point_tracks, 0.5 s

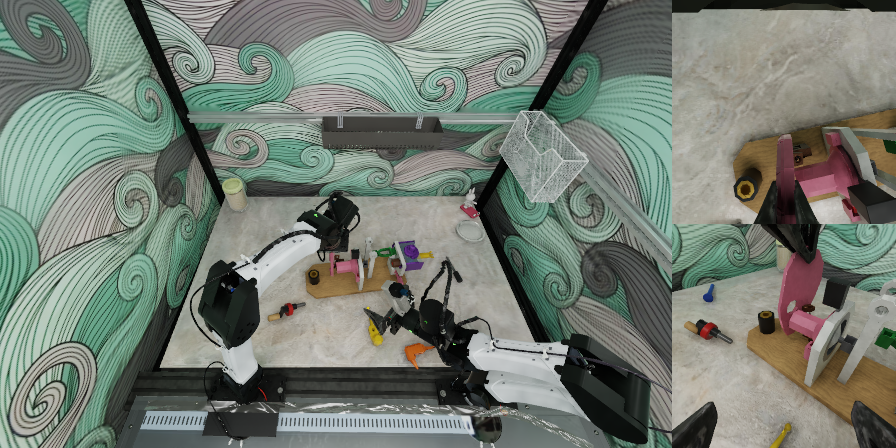R 119 216 783, -71 -30 63, 67 -57 48, 95. L -12 59 848, 4 17 98, 100 5 -5, 12. Camera 861, 0 -65 -76
0: (415.1, 321.6, 0.707)
1: (365.2, 314.0, 0.755)
2: (389.1, 285.8, 0.810)
10: (329.7, 238.3, 0.730)
11: (337.1, 243.2, 0.847)
12: (326.9, 242.6, 0.849)

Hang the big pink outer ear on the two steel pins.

0: (415.1, 321.6, 0.707)
1: (365.1, 314.3, 0.756)
2: (389.1, 285.9, 0.811)
10: (330.1, 238.5, 0.732)
11: (335.7, 243.5, 0.849)
12: (329.3, 243.2, 0.850)
